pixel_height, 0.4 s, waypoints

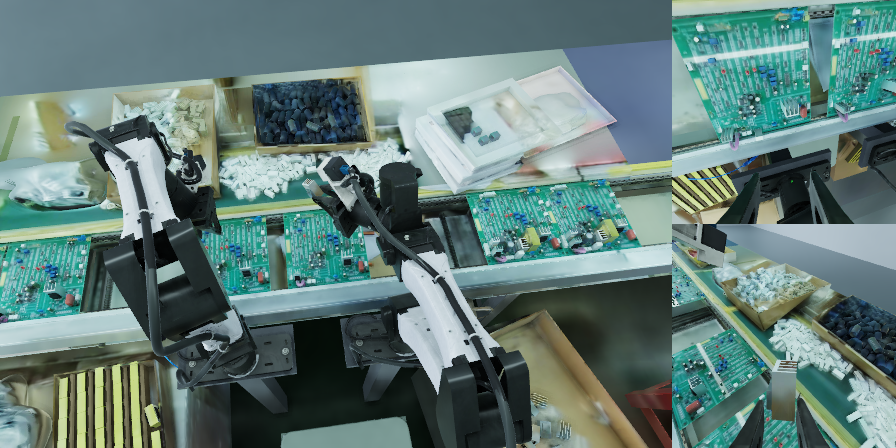R -23 681 447, -77 33 55, 56 -7 83, 21. L -234 703 381, 27 96 -1, 96 -27 3, 34. Camera 1106, 0 87 49, 100 -1 0

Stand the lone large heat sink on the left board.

R272197425514448505489 L211203455540510481510
